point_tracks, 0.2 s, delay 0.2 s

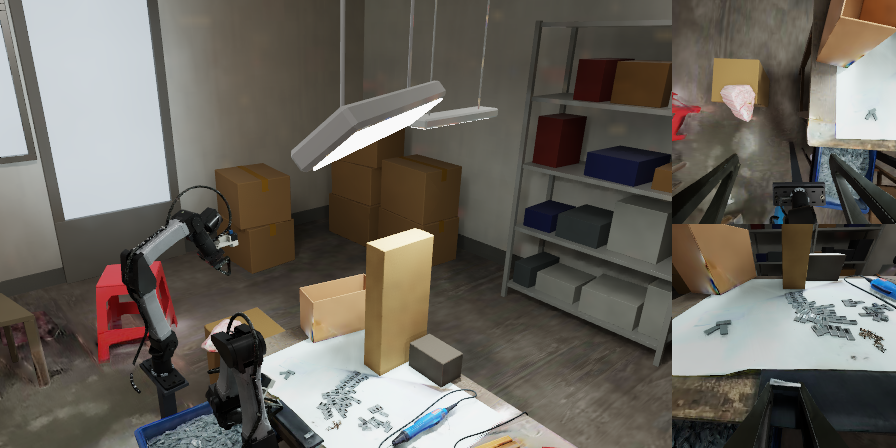R -181 556 1553, 73 7 68, 64 27 -71, 27. L -417 160 1845, 34 73 60, 65 27 -71, 93. Camera 1089, 0 -94 -35
0: (243.5, 412.7, 1.471)
1: (272.6, 401.7, 1.569)
2: (281.2, 409.7, 1.536)
10: (205.2, 244.9, 1.773)
11: (229.3, 273.4, 1.805)
12: (214.0, 263.0, 1.885)

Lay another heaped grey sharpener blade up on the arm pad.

0: (243.6, 412.5, 1.470)
1: (270.9, 400.5, 1.576)
2: (282.9, 411.6, 1.529)
